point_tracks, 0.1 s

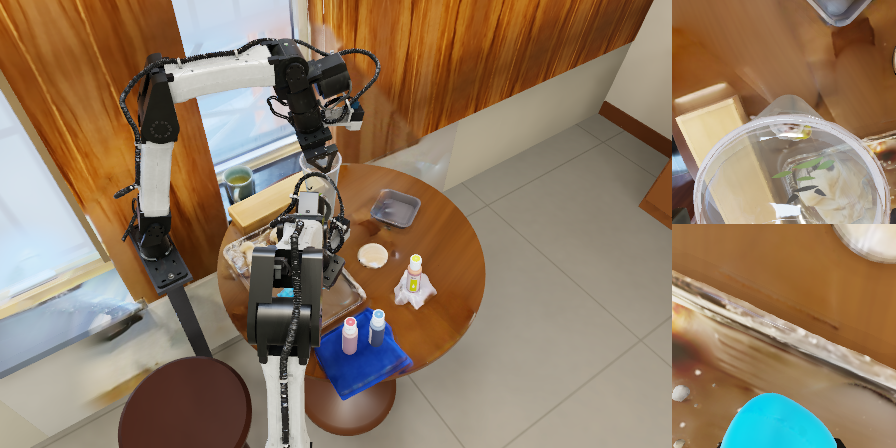R -26 114 1099, 16 42 89, 85 39 -34, 43. L -36 -153 1107, 20 58 79, 30 73 -61, 93. Camera 944, 0 -65 -76
0: (312.6, 256.3, 0.992)
1: (311.6, 270.2, 1.110)
2: (336.3, 282.7, 1.089)
10: (305.7, 112.6, 1.012)
11: (327.0, 171.1, 1.073)
12: (312.3, 137.8, 1.142)

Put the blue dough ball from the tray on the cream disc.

0: (312.4, 253.1, 0.984)
1: (312.2, 267.8, 1.102)
2: (335.6, 279.5, 1.081)
10: (305.9, 113.4, 1.014)
11: (326.6, 172.3, 1.073)
12: (311.8, 138.6, 1.143)
